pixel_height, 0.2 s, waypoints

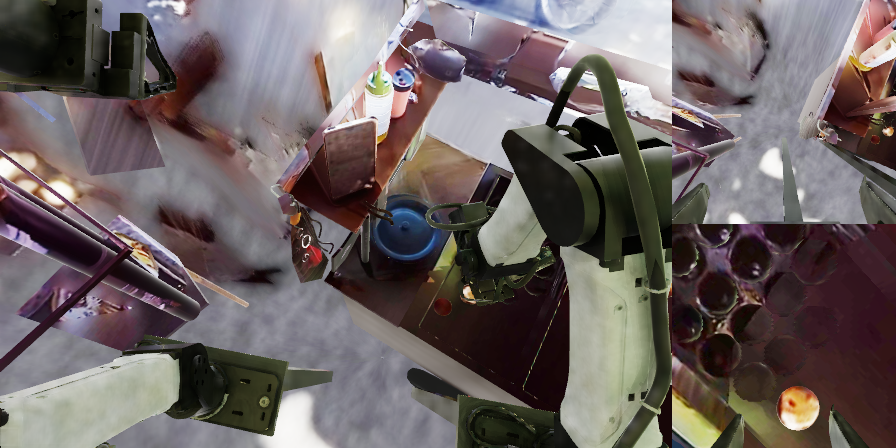R 236 748 173, 33 94 10, 24 2 -97, 51. L -227 247 256, 10 90 43, 99 -3 -17, 92. Camera 829, -9 92 38, 100 9 0

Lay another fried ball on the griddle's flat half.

R483284079499502497501 L119078582500500500501
